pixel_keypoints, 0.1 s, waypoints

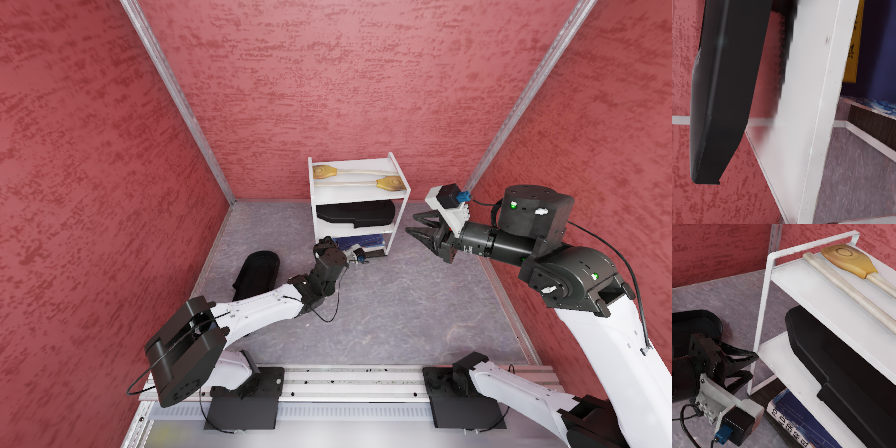R 170 0 467, -72 -23 65, 56 -74 37, 33. L -24 62 715, 4 -55 83, 18 82 54, 35. Camera 797, 1 -64 -77

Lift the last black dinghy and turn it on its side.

R643524499573516498585486502 L471575527478557531472542559
